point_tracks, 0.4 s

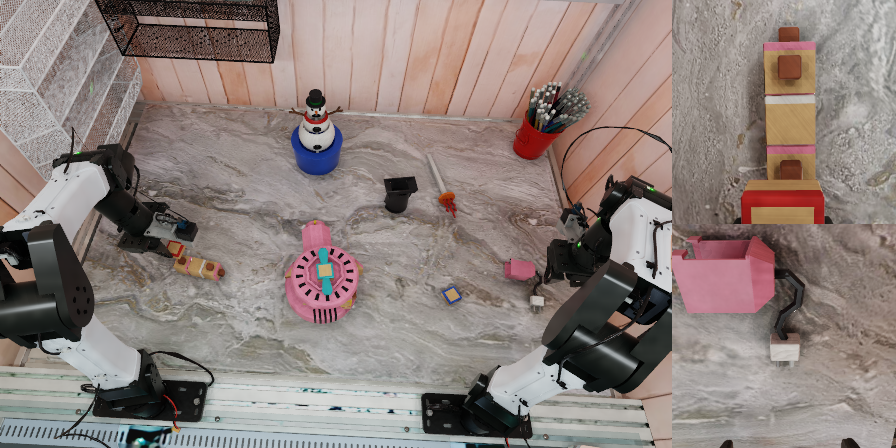R 435 108 800, -3 55 83, 99 14 -6, 47. L -339 47 847, 30 53 79, -22 85 -48, 31. Camera 853, 2 -50 -86
0: (594.7, 248.6, 0.701)
1: (543.3, 277.4, 0.802)
2: (578.5, 282.4, 0.798)
10: (129.9, 214.8, 0.752)
11: (165.2, 257.9, 0.835)
12: (175.5, 236.4, 0.859)

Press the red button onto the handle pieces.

0: (594.7, 248.6, 0.701)
1: (543.1, 277.4, 0.802)
2: (578.6, 282.4, 0.798)
10: (129.7, 215.5, 0.749)
11: (167.1, 256.5, 0.833)
12: (175.0, 239.9, 0.852)
